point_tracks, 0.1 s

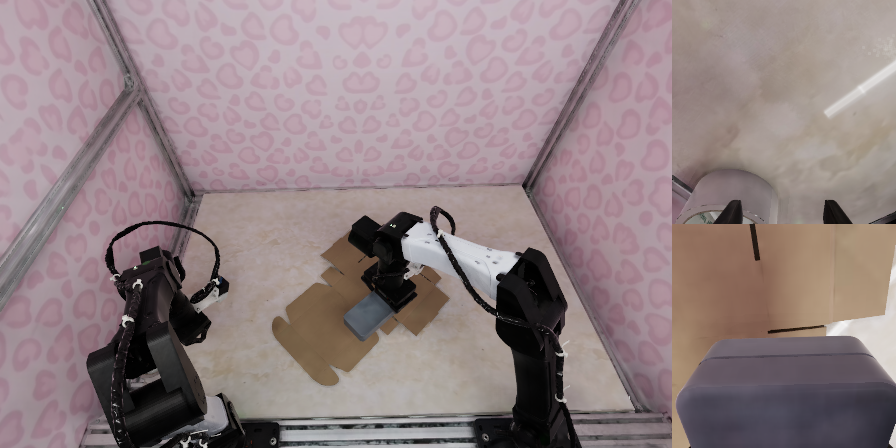R 120 179 846, 3 66 75, 64 57 -52, 69. L -323 246 814, 1 62 78, 78 49 -40, 45. Camera 866, -2 -64 -76
0: (390.9, 271.1, 0.756)
1: (373.5, 286.9, 0.870)
2: (400.3, 312.4, 0.823)
10: (175.4, 308.7, 0.720)
11: (203.3, 340.6, 0.801)
12: (185.8, 323.4, 0.826)

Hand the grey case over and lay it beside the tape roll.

0: (390.8, 271.0, 0.756)
1: (379.3, 292.4, 0.859)
2: (393.8, 306.2, 0.834)
10: (210.9, 305.8, 0.712)
11: (240.6, 331.9, 0.803)
12: (217.3, 309.8, 0.830)
